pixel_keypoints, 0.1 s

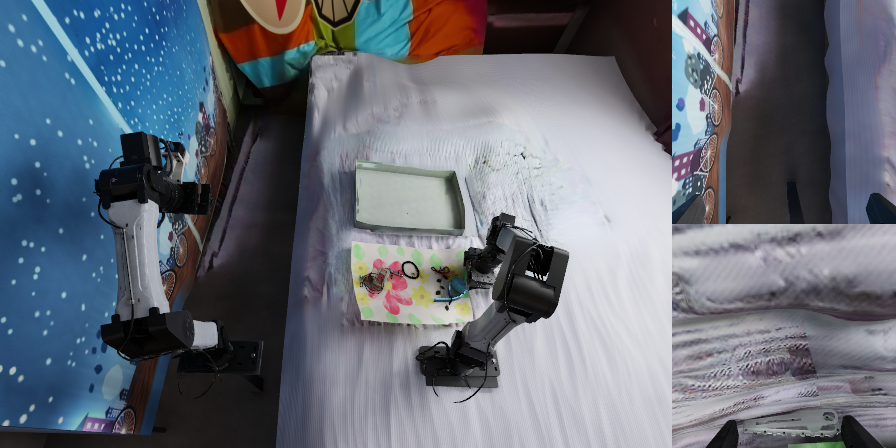R 391 158 1061, -14 51 85, -11 84 -53, 62. L -337 -51 822, 2 5 100, 100 2 -2, 95. Camera 981, 0 -53 -85

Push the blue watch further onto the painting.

R651554500630563498632597502
